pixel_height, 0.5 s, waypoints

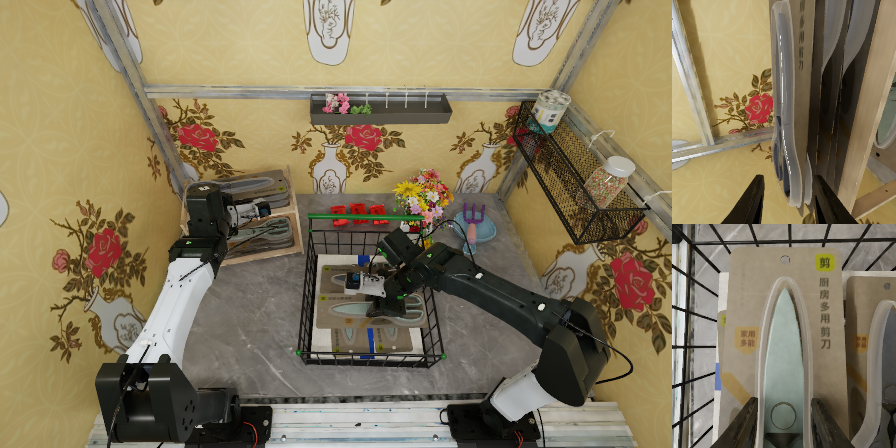R 83 737 351, -49 87 -2, 3 4 100, 38. L -277 582 554, -17 40 90, 8 92 -39, 35. Camera 884, 0 77 64, 100 0 0

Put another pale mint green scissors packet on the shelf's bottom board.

R366269245508536502462 L236216283502518500533
